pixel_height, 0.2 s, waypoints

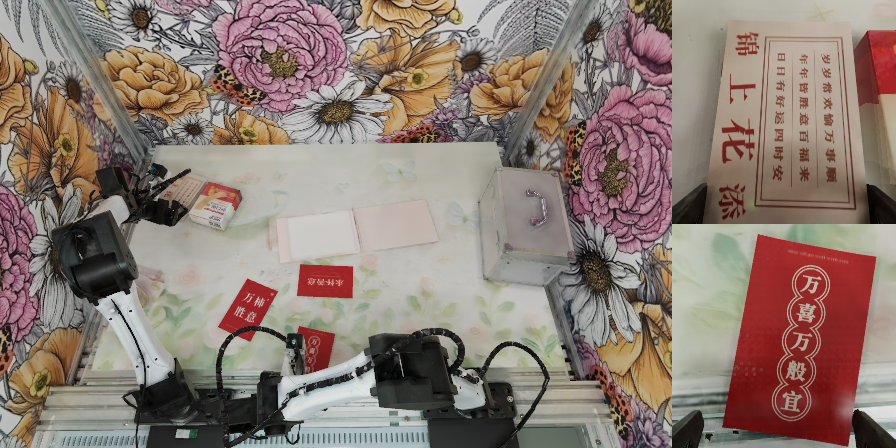R -80 936 194, 6 88 47, 100 -3 -6, 95. L -462 923 654, 25 76 60, 94 -3 -35, 90. Camera 966, 0 84 54, 100 0 0

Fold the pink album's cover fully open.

R301380030502500497501 L168210024502497503497
